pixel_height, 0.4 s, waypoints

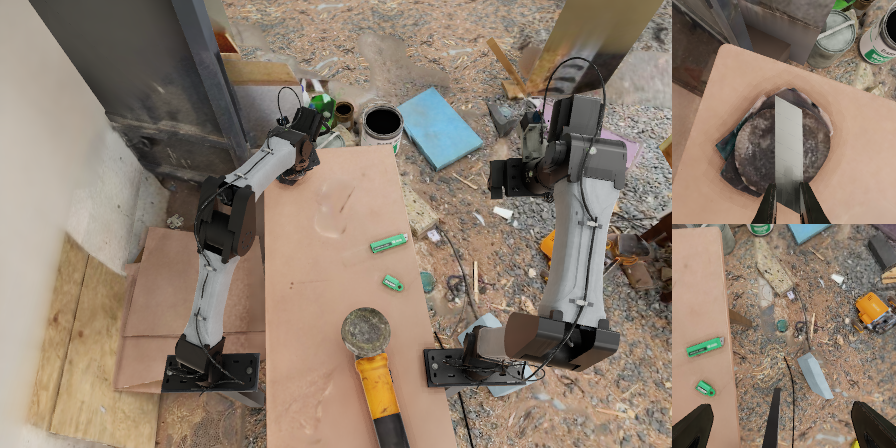R 324 656 450, -1 89 46, 100 1 1, 92. L -129 903 692, -14 87 47, 92 -5 38, 17. Camera 967, -2 87 49, 100 2 0

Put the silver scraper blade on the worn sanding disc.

R516184311500500500500 L298168049500501500483
